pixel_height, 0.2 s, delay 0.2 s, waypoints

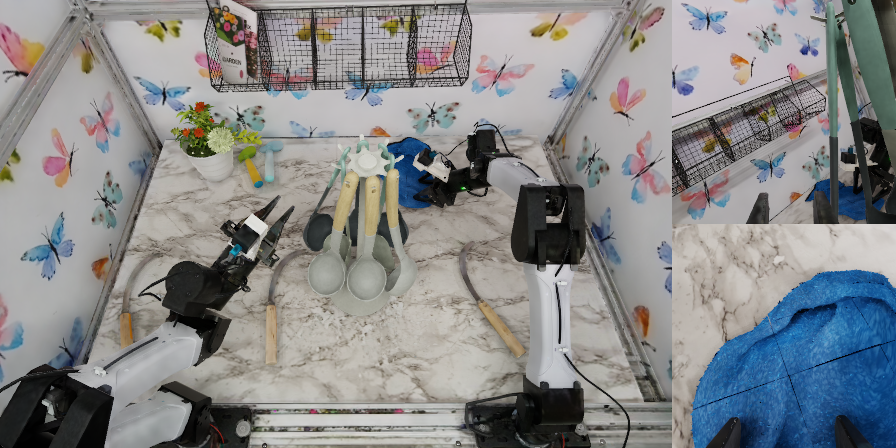R 205 815 666, -71 64 29, 35 -4 94, 54. L -102 530 400, 61 -33 72, 79 38 -49, 22. Camera 835, -2 83 56, 100 2 0

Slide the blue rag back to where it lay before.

R424190016502493501501 L281206305499501500501
